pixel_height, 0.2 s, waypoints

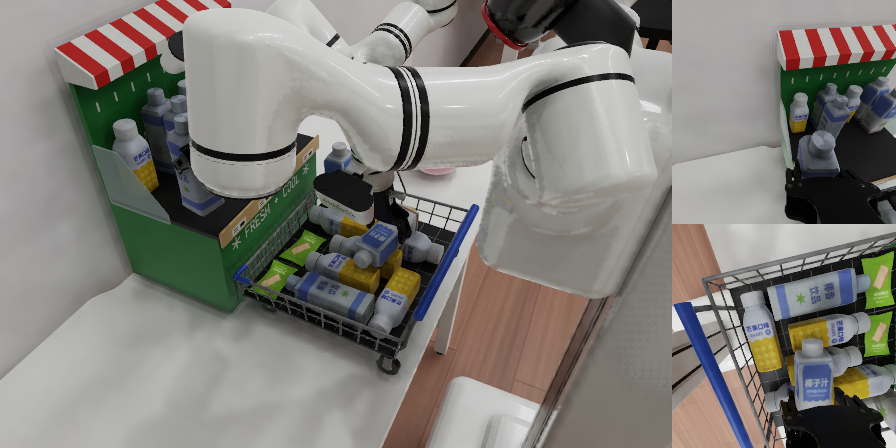R 90 632 721, 18 95 24, -80 0 61, 61. L -200 442 660, -55 70 46, 64 0 77, 46. Camera 783, 0 65 76, 100 0 0

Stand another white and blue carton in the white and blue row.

R386233135499501500460 L197156342500502500456
